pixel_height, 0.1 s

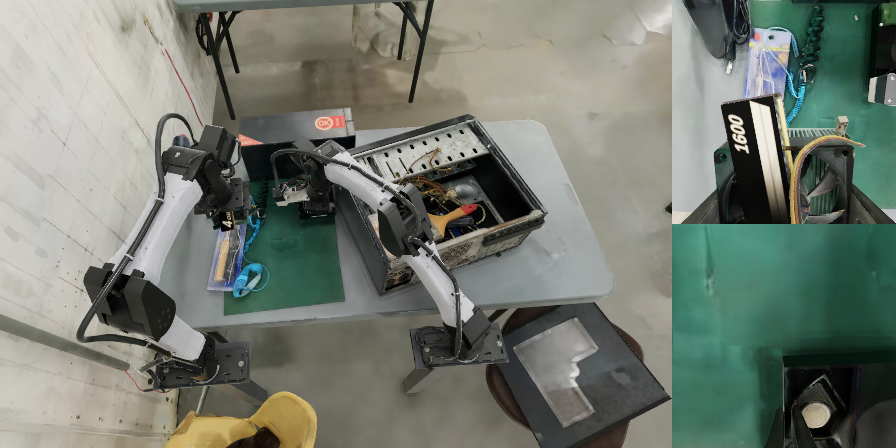R -82 933 575, -25 97 -2, -10 0 99, 3. L -261 760 488, -5 95 30, 99 1 12, 75. Camera 979, -1 87 50, 100 1 0

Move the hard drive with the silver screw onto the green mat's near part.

R311210052501500501497 L228205218500500500493
